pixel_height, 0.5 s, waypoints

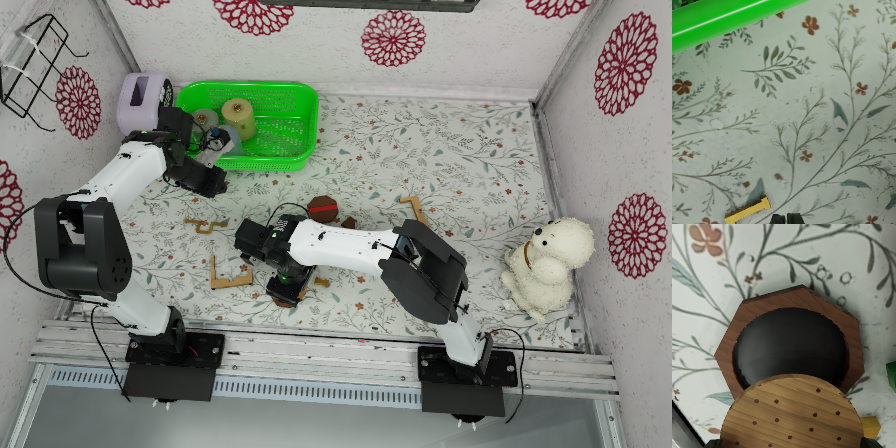R -90 857 308, -4 100 1, 42 1 91, 61. L -261 798 524, 32 91 24, 87 -19 -45, 4. Camera 912, 0 88 48, 100 0 0

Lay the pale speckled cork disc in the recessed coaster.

R292290030501500500495 L222189113500500500499
